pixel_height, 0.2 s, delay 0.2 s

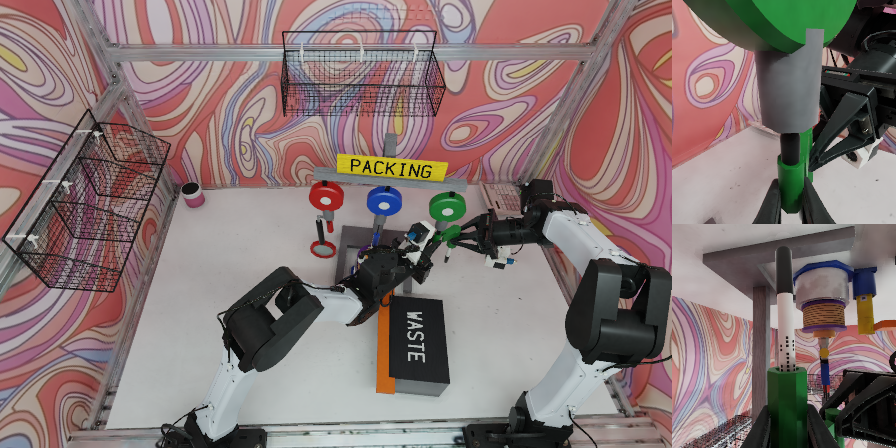R 284 693 519, -80 53 28, -33 0 -94, 23. L 224 678 494, 79 -1 62, 62 0 -79, 14. Camera 872, 0 78 63, 100 0 0

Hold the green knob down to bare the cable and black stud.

R455235194503497509477 L431249167494500508486
